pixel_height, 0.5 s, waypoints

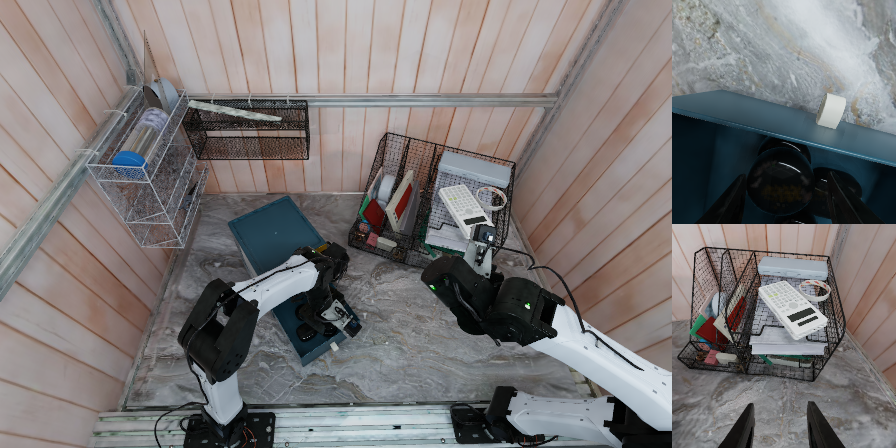R 267 573 368, 26 44 86, 96 0 -29, 38. L -24 832 341, 15 98 -15, -66 -1 -75, 58. Camera 888, 0 78 63, 100 0 0

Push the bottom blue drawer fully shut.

R434284263505478506501 L323317098507497494499
